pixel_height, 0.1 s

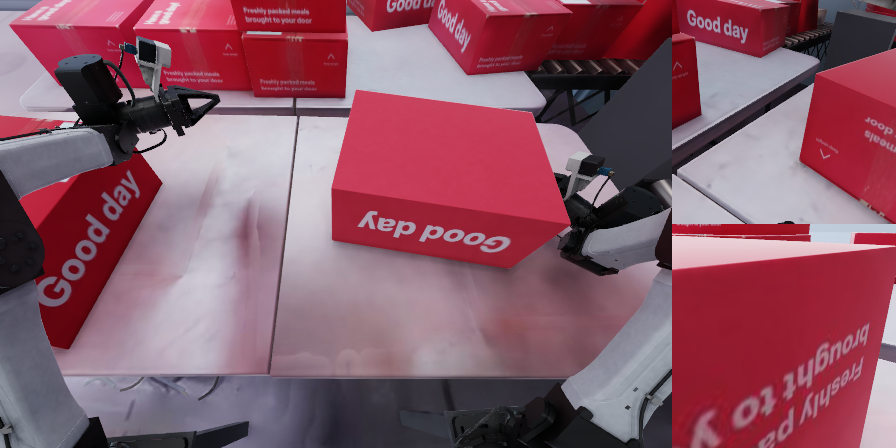R 454 454 441, -54 -2 84, 84 -4 54, 17. L -236 334 509, 85 6 53, 53 -14 -84, 0. Camera 555, 3 84 54, 100 -3 0

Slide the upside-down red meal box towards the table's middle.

R504169114503484498502 L213100221500500500500
